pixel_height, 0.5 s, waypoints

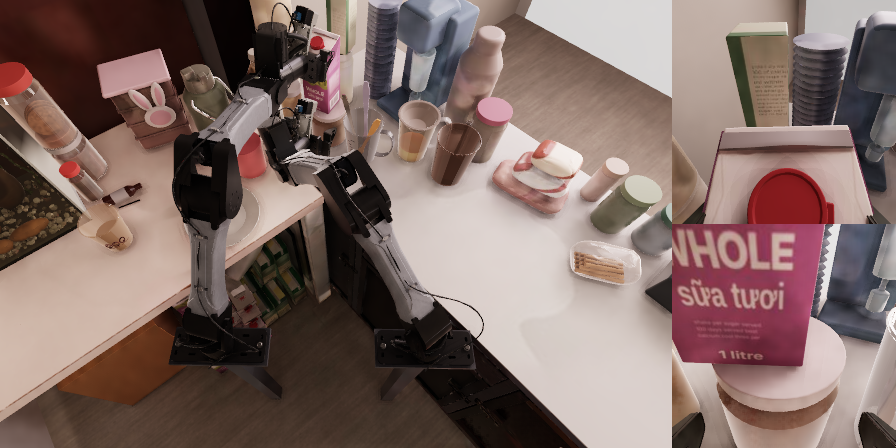R -57 758 753, 48 20 85, 87 -3 -49, 92. L -51 577 817, 50 23 83, 86 1 -51, 72. Camera 849, -1 86 51, 100 1 0

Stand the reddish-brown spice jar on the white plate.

L319040294499499500456
